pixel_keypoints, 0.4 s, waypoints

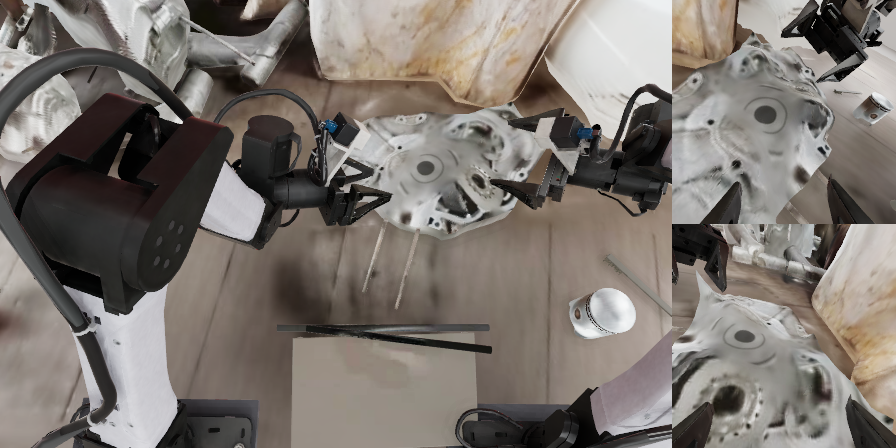R 263 -108 646, -84 -27 47, 35 -93 10, 92. L 58 -60 645, 92 -8 38, 33 68 -66, 58. Camera 684, 0 -37 -93

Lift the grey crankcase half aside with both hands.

R787432512686451544716360542 L430457531511461555489424545
